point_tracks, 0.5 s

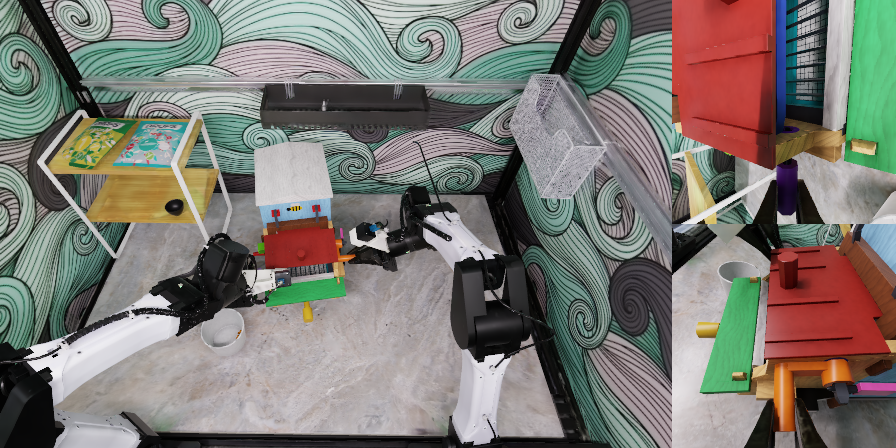R 39 77 874, -88 32 35, -12 -87 48, 13. L -189 110 854, 17 -10 98, 10 99 9, 13. Camera 885, 0 -65 -76
0: (402.3, 241.6, 0.832)
1: (353.9, 264.2, 0.866)
2: (351.8, 250.9, 0.882)
10: (227.2, 287.7, 0.737)
11: (252.2, 280.6, 0.856)
12: (250.4, 266.1, 0.853)

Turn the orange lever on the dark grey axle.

0: (402.3, 241.5, 0.832)
1: (353.5, 261.4, 0.870)
2: (352.2, 253.4, 0.879)
10: (231.6, 287.3, 0.738)
11: (255.8, 277.8, 0.857)
12: (254.8, 269.0, 0.855)
